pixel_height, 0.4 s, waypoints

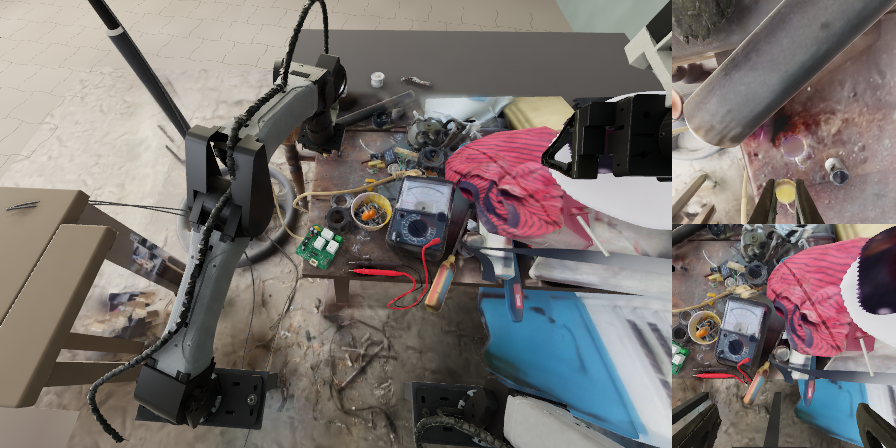R 282 241 202, 3 87 49, 100 -1 -5, 93. L -38 541 488, 5 96 26, 97 1 -25, 15. Camera 564, -2 89 46, 100 2 0

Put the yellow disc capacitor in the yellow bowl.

R596158323500500500501 L325138066506500497485
